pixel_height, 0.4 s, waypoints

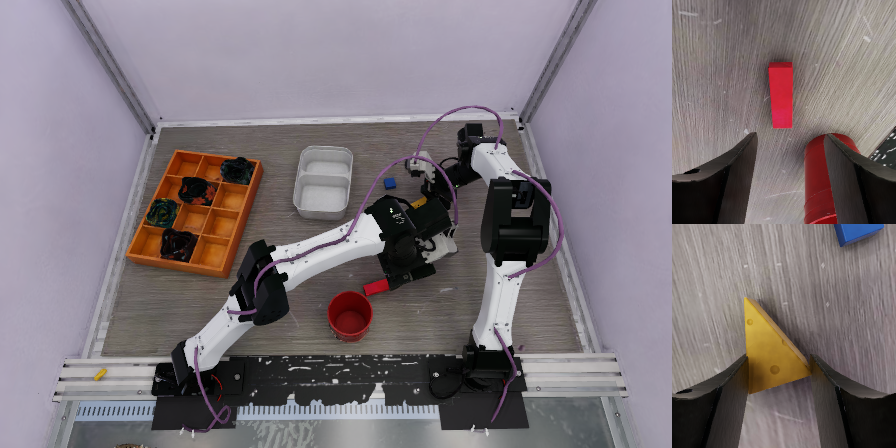R 210 919 580, -62 78 10, 16 0 99, 45. L 95 858 348, 22 97 7, 28 0 -96, 53. Camera 952, -3 87 49, 100 4 0

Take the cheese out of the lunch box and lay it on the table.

R427199034501501501455 L393273094501500500499
